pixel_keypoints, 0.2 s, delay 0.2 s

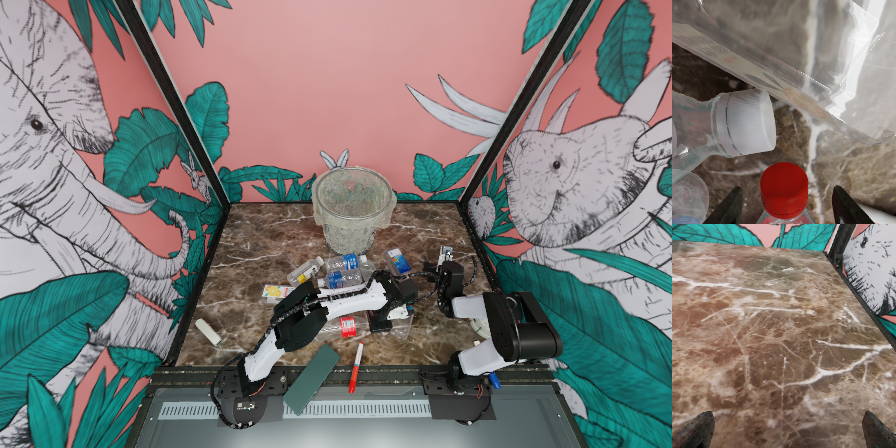R 400 151 943, 26 -39 88, 96 9 -25, 91. L 129 328 824, -2 64 77, 14 76 -63, 54. Camera 890, 0 -63 -78

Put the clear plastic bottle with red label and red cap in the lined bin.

L543630521540668516535630522
